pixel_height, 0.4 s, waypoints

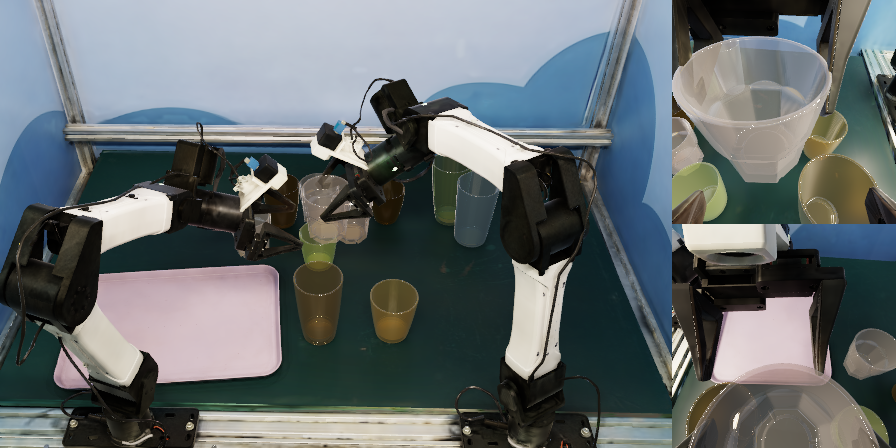R -15 715 908, -81 57 -8, -11 -2 99, 83. L -74 750 882, 93 35 14, 15 0 -99, 97. Camera 963, 0 65 76, 100 0 0

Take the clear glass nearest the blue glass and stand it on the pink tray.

R324198258496496504494 L291225213500500500499
